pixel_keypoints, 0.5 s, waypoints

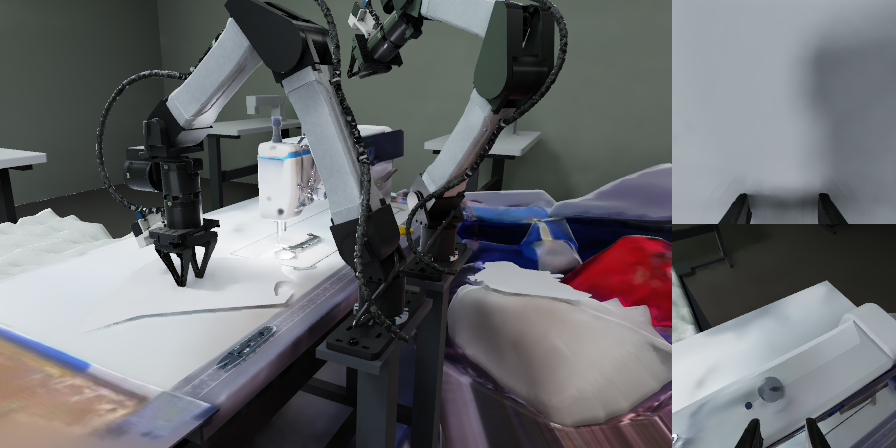R 44 -320 1054, -47 29 83, 84 -15 53, 26. L -244 87 831, 2 97 26, 46 -23 86, 40. Camera 332, 1 -96 -27

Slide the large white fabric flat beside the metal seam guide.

R552225500511276498530276502 L344488520363580522335599518
